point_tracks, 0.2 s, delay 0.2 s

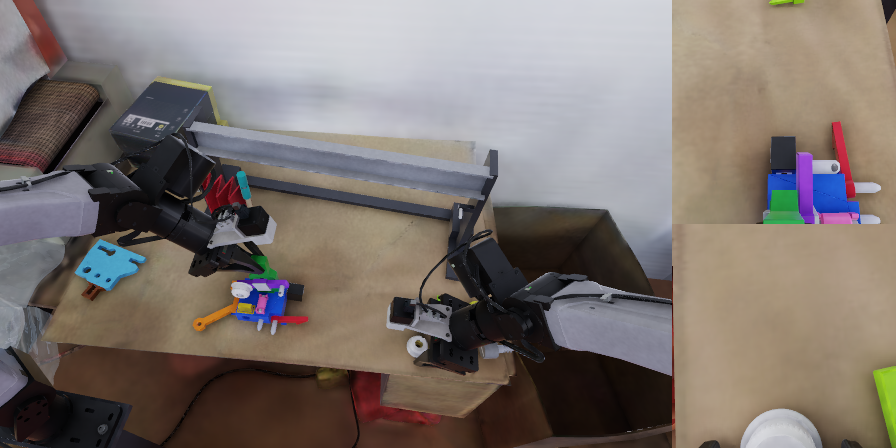R 139 195 670, -49 45 75, 15 -80 58, 53. L -123 63 650, 71 47 53, -13 82 -56, 14. Camera 673, 0 -58 -81
0: (477.3, 324.9, 0.581)
1: (421.3, 367.4, 0.649)
2: (422.6, 323.4, 0.691)
10: (189.2, 228.2, 0.587)
11: (254.9, 273.4, 0.641)
12: (259.9, 254.6, 0.660)

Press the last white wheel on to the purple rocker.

0: (494.5, 320.8, 0.558)
1: (435.6, 367.2, 0.624)
2: (435.5, 321.5, 0.668)
10: (186.0, 238.5, 0.595)
11: (247.4, 282.5, 0.656)
12: (250.4, 271.8, 0.668)
